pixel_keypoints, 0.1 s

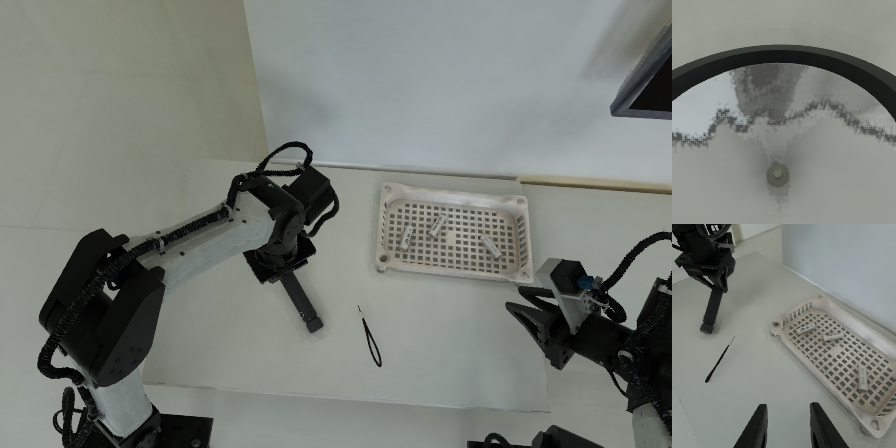R 260 108 714, -64 -33 69, 70 -62 35, 28. L -95 75 880, -6 39 92, 84 -47 26, 21. Camera 874, 2 -46 -89

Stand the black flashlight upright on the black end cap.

R768677500674630501692600499 L456538483456552488445559494
